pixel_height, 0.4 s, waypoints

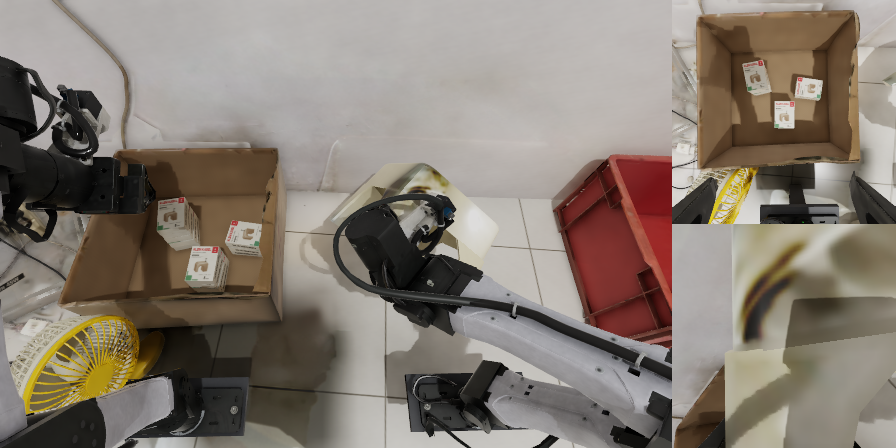R 95 547 322, 3 50 86, 63 66 -41, 49. L -307 417 280, -1 89 45, 100 0 1, 92. Camera 882, 1 87 49, 100 -1 0

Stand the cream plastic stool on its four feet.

R363237255532502435462 L115194465
